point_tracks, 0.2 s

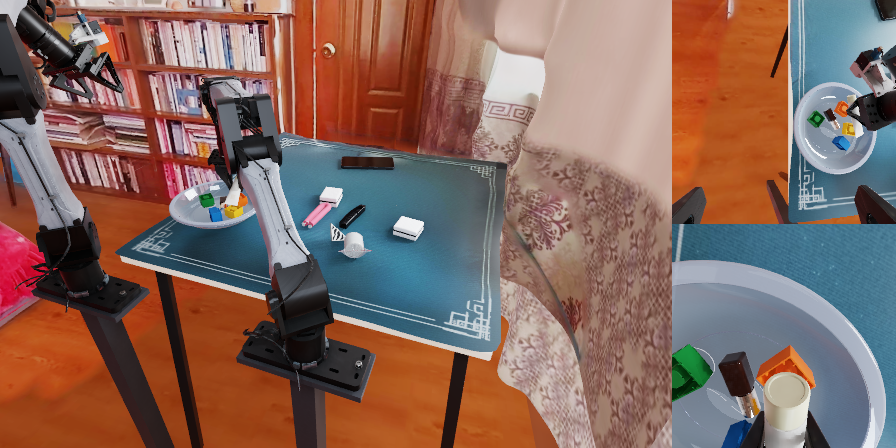R -253 -95 992, -4 79 61, 100 3 2, 23. L -509 -291 850, 35 45 82, 92 0 -39, 95. Camera 515, 0 -84 -54
0: (230.2, 143.2, 0.919)
1: (227.8, 186.4, 0.992)
2: (244.7, 186.9, 0.992)
10: (49.5, 44.6, 0.751)
11: (120.6, 86.5, 0.828)
12: (84.4, 93.6, 0.873)

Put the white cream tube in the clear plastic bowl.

0: (230.0, 150.9, 0.931)
1: (229.2, 193.7, 1.001)
2: (243.3, 194.1, 1.001)
10: (49.6, 44.6, 0.751)
11: (120.7, 86.5, 0.828)
12: (84.5, 93.6, 0.872)
